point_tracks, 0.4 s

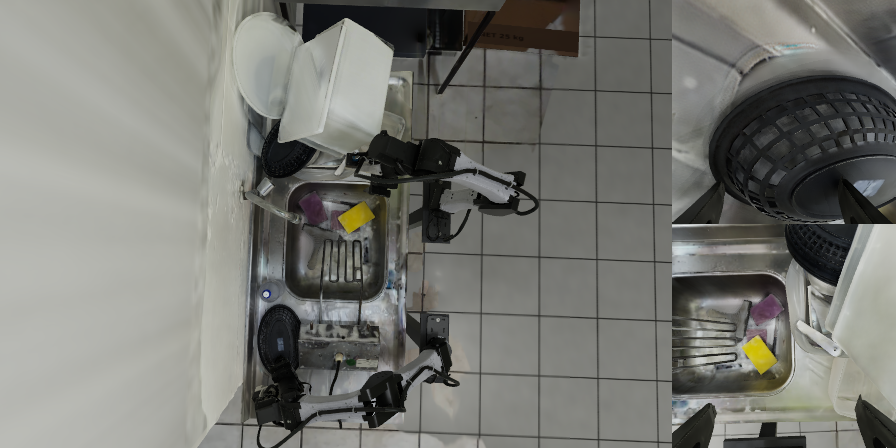R 86 -136 1051, -49 2 87, 7 -100 7, 92. L -163 463 1284, -23 -25 94, -41 -85 -33, 75. Camera 1480, 0 -8 -100
0: (397.1, 165.4, 0.946)
1: (367.3, 193.4, 1.047)
2: (370.1, 151.6, 1.055)
10: (289.9, 391.8, 1.171)
11: (278.6, 356.7, 1.268)
12: (292.0, 378.2, 1.299)

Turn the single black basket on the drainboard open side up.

10: (291.0, 401.2, 1.174)
11: (280.8, 365.6, 1.273)
12: (294.0, 387.0, 1.302)
